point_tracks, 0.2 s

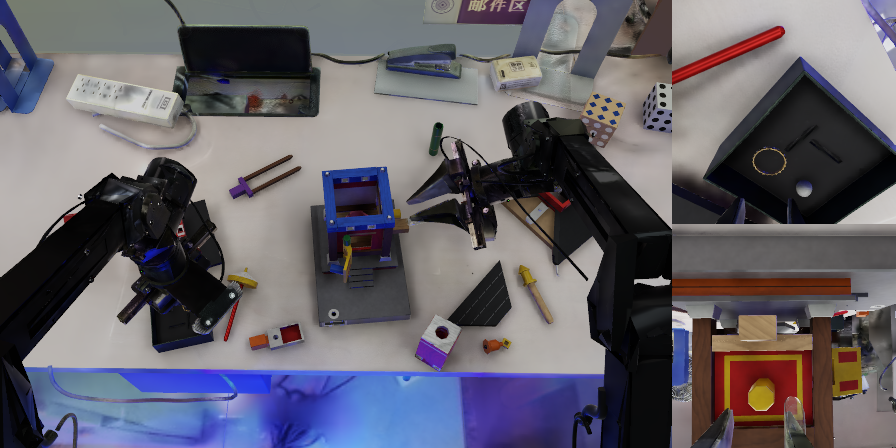R 114 -21 878, -88 29 37, 8 87 -48, 24. L -214 97 863, 2 49 87, -61 70 -38, 23. Camera 862, -1 -48 -88
0: (499.6, 182.6, 0.834)
1: (414.2, 195.6, 0.889)
2: (418.6, 222.6, 0.868)
10: (158.8, 255.4, 0.758)
11: (171.2, 305.2, 0.855)
12: (192.8, 282.1, 0.871)

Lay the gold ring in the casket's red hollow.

0: (499.6, 182.6, 0.834)
1: (414.3, 196.0, 0.889)
2: (418.5, 222.2, 0.868)
10: (160.0, 255.8, 0.761)
11: (171.6, 305.9, 0.858)
12: (193.7, 282.5, 0.874)
